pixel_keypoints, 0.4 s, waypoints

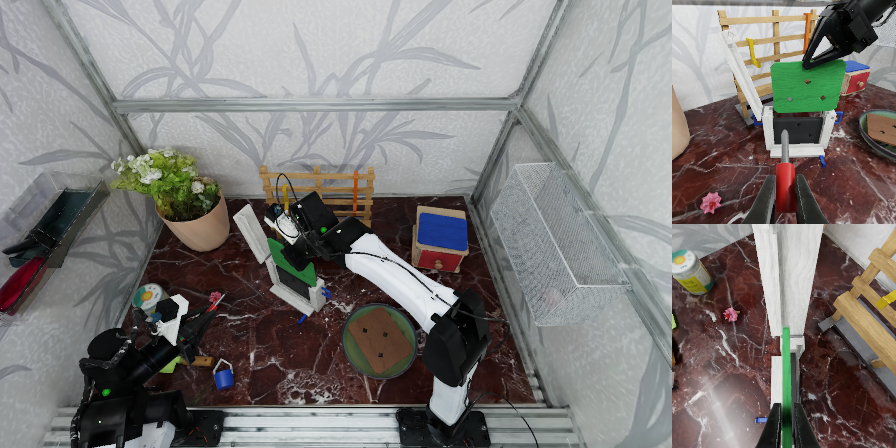R -113 62 788, -55 17 81, 56 -64 52, 6. L -279 194 708, 57 -49 66, 82 44 -38, 12. Camera 898, -1 -63 -78

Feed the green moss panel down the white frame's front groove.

R476527504448539504453531499 L321695500376637503370629497
